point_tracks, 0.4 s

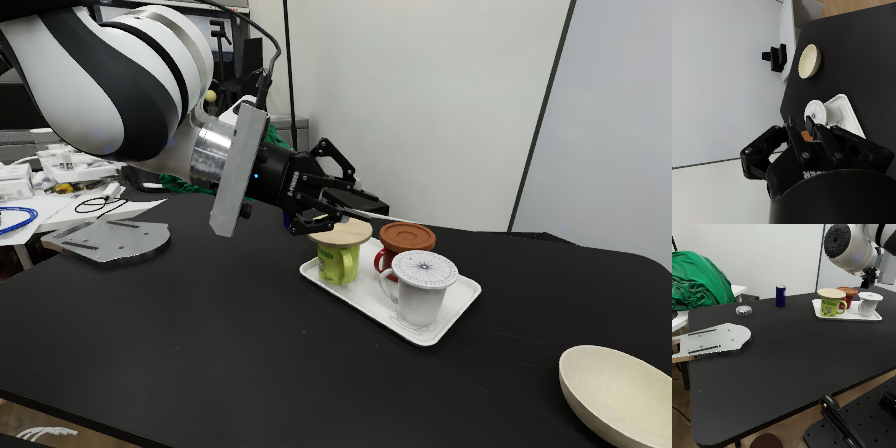R 39 -24 446, 94 30 17, -34 90 28, 27. Camera 392, 3 -90 -43
0: (279.6, 177.1, 0.425)
1: (371.5, 190.3, 0.439)
2: (358.8, 221.7, 0.452)

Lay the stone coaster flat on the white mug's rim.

0: (279.4, 173.7, 0.424)
1: (371.3, 187.8, 0.438)
2: (358.3, 219.4, 0.451)
